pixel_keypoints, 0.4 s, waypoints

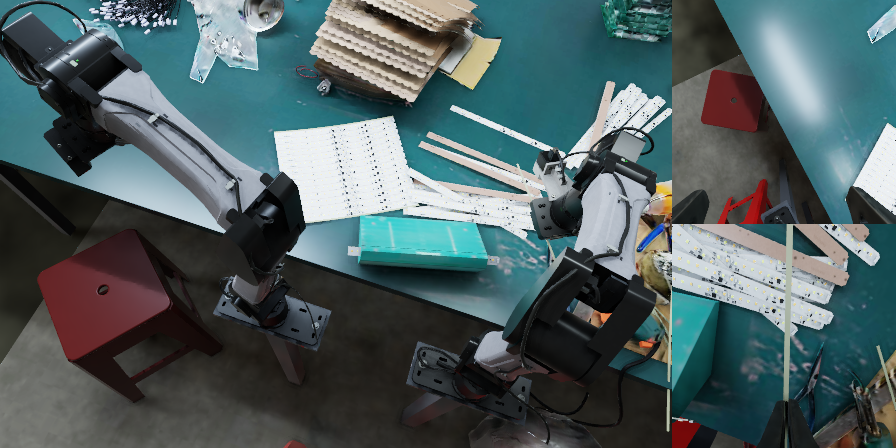R 379 4 864, 2 24 97, 99 -15 2, 4. L -336 -128 714, -31 8 95, 74 -61 29, 92. Camera 885, 1 -45 -89

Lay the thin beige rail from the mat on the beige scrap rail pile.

R825542468787559473798559469 L265337500309342500244404500
